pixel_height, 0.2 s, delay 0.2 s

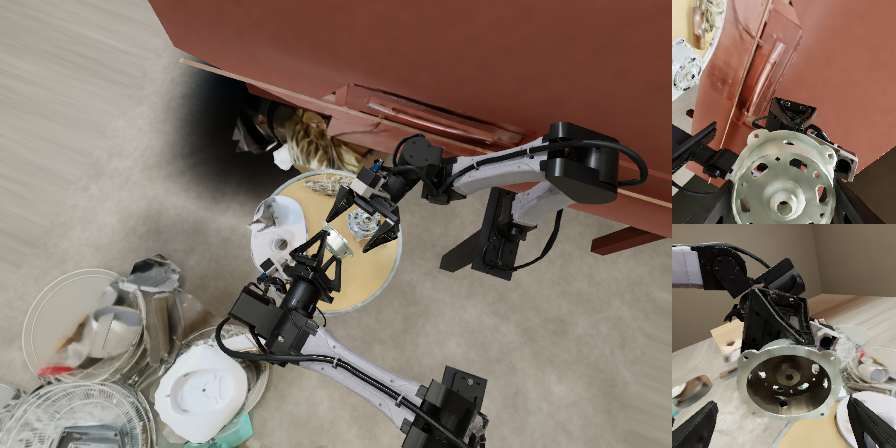R 24 754 183, -70 -1 -71, -69 28 67, 92. L -13 753 152, 43 21 88, -35 -86 37, 69. Camera 991, 0 97 25, 100 0 0

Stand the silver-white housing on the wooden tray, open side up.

R348230239500503501500 L329248238500500500485
